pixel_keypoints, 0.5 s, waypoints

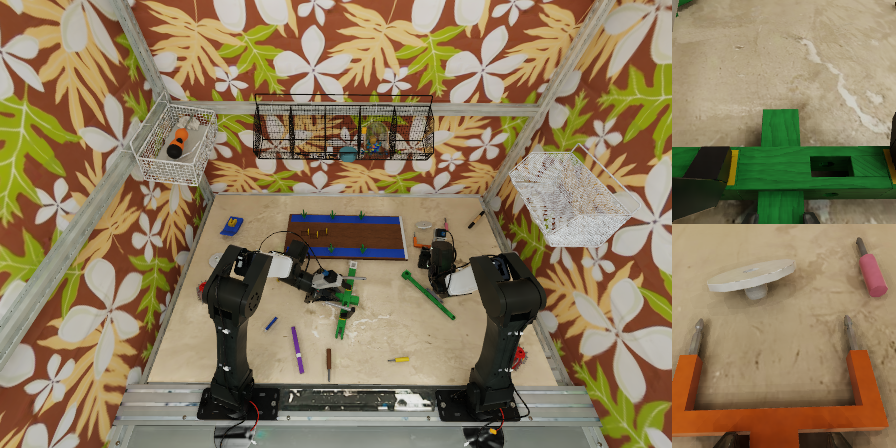R 339 94 1037, 13 -34 93, 99 13 -9, 42. L 2 227 917, 85 45 26, -21 76 -61, 22. Camera 874, 1 -63 -78

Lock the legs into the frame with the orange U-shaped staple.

R599564509582538508602542508 L467585502499613511500605496
